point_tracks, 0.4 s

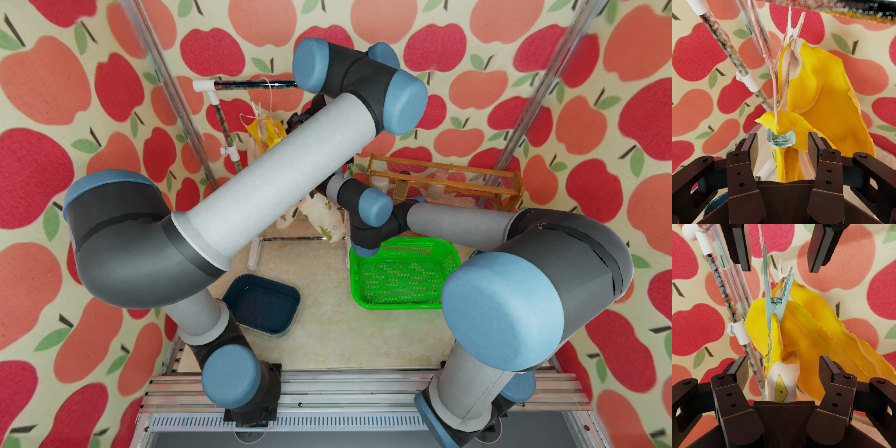R -100 -163 758, -67 -46 59, 74 -32 59, 62. L -97 -245 707, -64 14 76, 68 -35 64, 45. Camera 893, -2 -65 -76
0: (328.1, 181.3, 0.687)
1: (287.7, 168.5, 0.734)
2: (311.9, 162.8, 0.782)
10: (327.2, 108.4, 0.616)
11: (308.0, 128.1, 0.727)
12: (288.8, 131.3, 0.686)

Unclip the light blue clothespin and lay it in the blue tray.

0: (327.0, 180.8, 0.689)
1: (293.2, 166.5, 0.748)
2: (305.2, 163.7, 0.772)
10: (320.2, 112.8, 0.632)
11: (302.5, 131.4, 0.743)
12: (283.4, 134.8, 0.702)
